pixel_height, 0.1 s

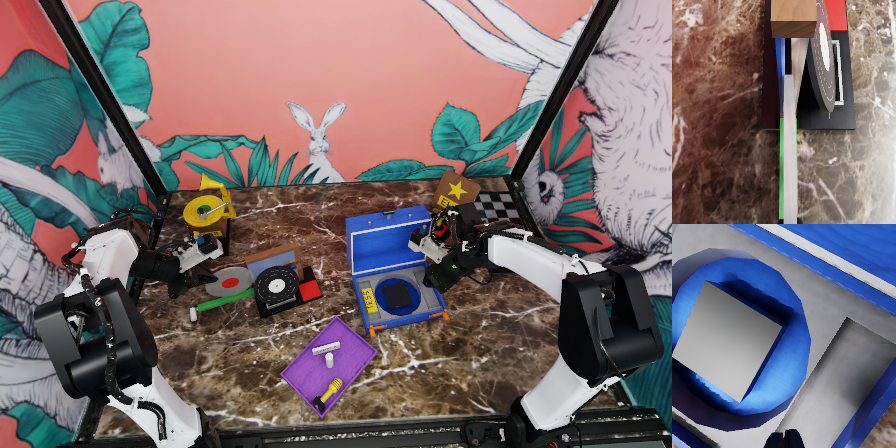R 213 752 427, -37 92 12, 72 20 66, 0. L -289 694 408, 60 76 23, 37 -1 -93, 5. Camera 827, -1 78 63, 100 1 0

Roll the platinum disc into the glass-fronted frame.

R428282075 L219274132501498501495
